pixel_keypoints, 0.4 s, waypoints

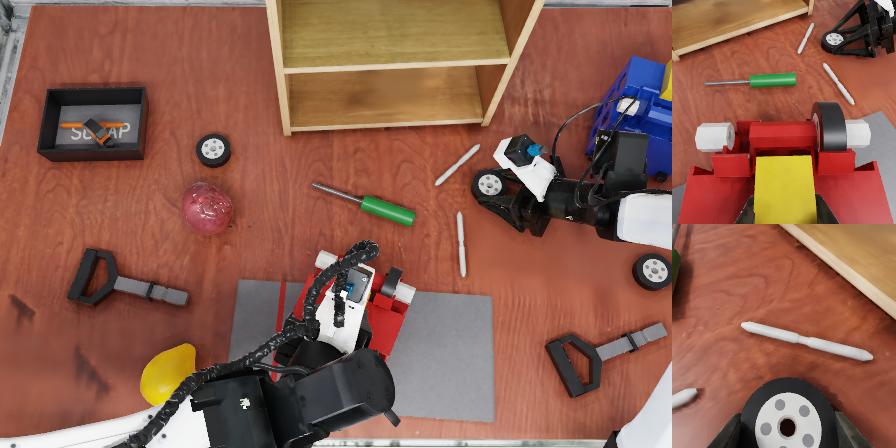R 235 -54 930, -72 -19 67, 51 -80 32, 52. L 14 103 723, 32 -44 84, 91 38 -14, 30. Camera 855, 0 -37 -93

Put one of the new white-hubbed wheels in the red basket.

R734465499652458506661434492 L474726461519628470502618464
